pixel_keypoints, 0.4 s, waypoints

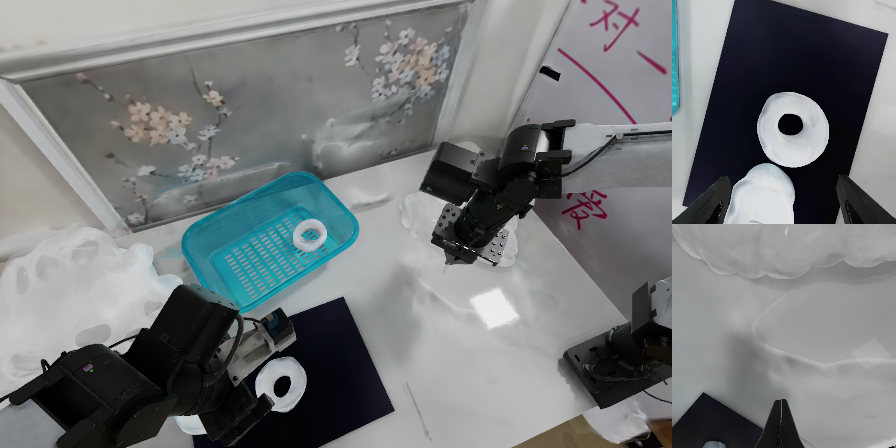R 194 58 637, -11 53 84, 88 45 -17, 1. L -116 217 519, 32 34 88, 61 64 -47, 76. Camera 655, 0 -58 -82

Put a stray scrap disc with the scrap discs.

R686442624628478599635486609 L360739500435783498398691502
